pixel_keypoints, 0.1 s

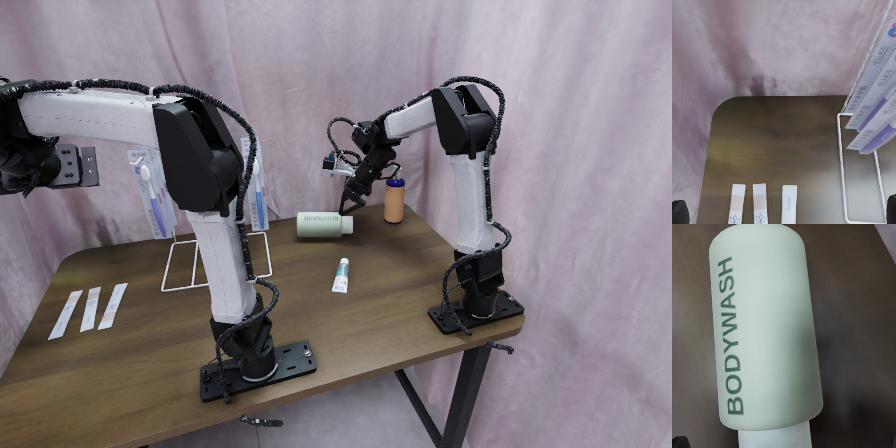R 22 -56 1018, -54 72 44, 10 -47 88, 94. L -489 -84 661, -27 9 96, 95 -14 28, 94. Camera 559, 0 -86 -50

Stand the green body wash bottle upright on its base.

R531418500503481496506456497 L196406500
